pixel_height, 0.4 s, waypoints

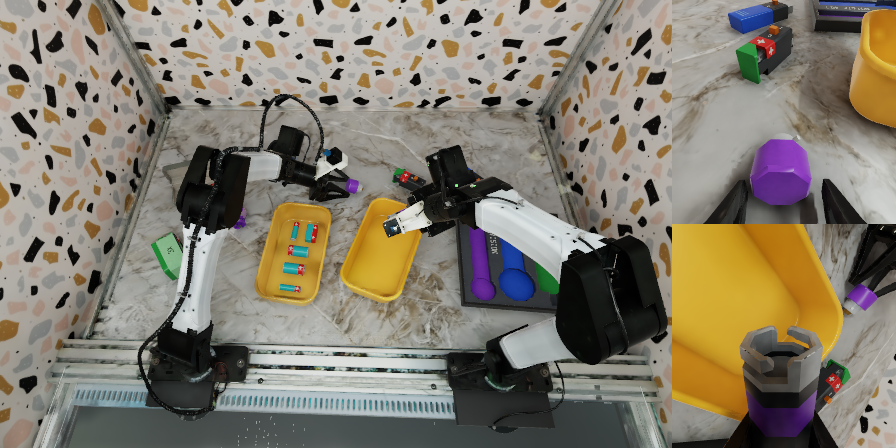R 161 736 451, -28 87 41, -38 -49 78, 35. L 7 822 587, 91 42 -4, -3 -4 -100, 50. Camera 842, -2 87 50, 100 2 0

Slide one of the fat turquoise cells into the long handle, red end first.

R415213106500500500487 L317199089504503549501
